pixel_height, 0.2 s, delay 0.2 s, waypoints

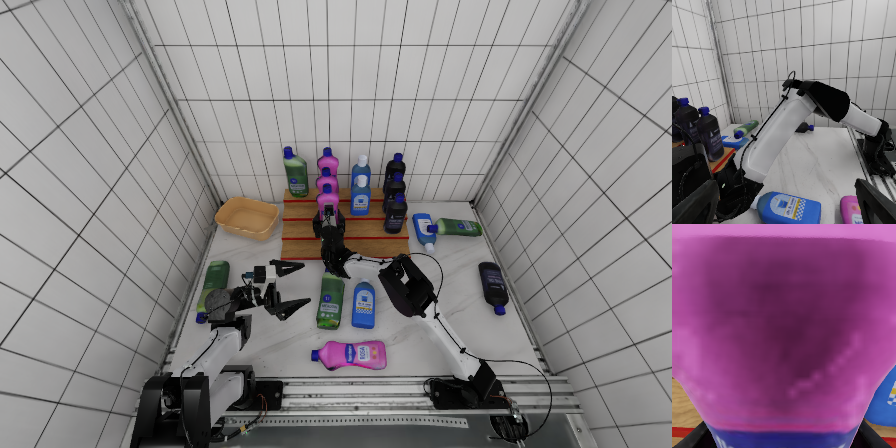R -31 745 679, -5 1 100, 100 0 5, 68. L -90 614 322, 97 -12 23, 24 5 -97, 91. Camera 889, 0 76 64, 100 1 0

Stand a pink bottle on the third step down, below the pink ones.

R329220109494499495524 L301284275500500500501
